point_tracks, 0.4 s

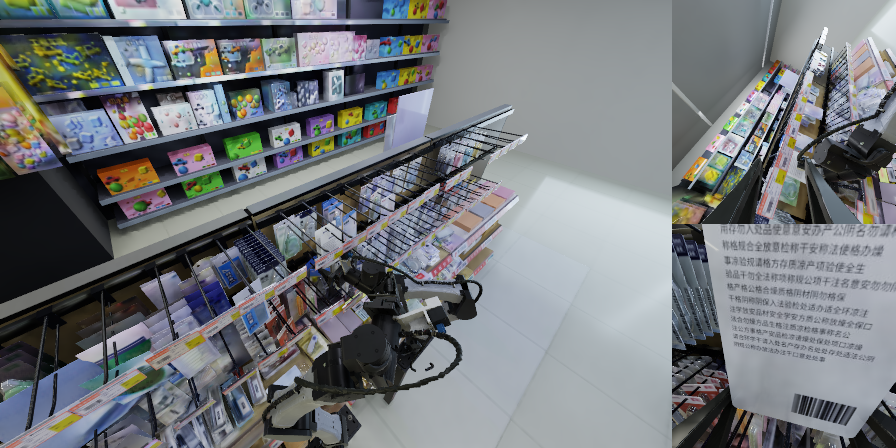R -26 134 877, -78 -41 47, 62 -54 56, 93. L 127 130 538, 30 -70 65, 47 70 54, 46. Camera 1082, 0 -77 -64
0: (356.2, 278.3, 0.821)
1: (318.3, 271.4, 0.845)
2: (338.5, 251.6, 0.909)
10: (383.8, 337.5, 0.460)
11: (398.5, 291.4, 0.556)
12: (388.1, 274.2, 0.520)

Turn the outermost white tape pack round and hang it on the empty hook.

0: (357.8, 275.6, 0.814)
1: (320.2, 266.1, 0.840)
2: (341.7, 247.7, 0.902)
10: (383.8, 337.6, 0.460)
11: (398.4, 291.3, 0.556)
12: (388.2, 274.4, 0.521)
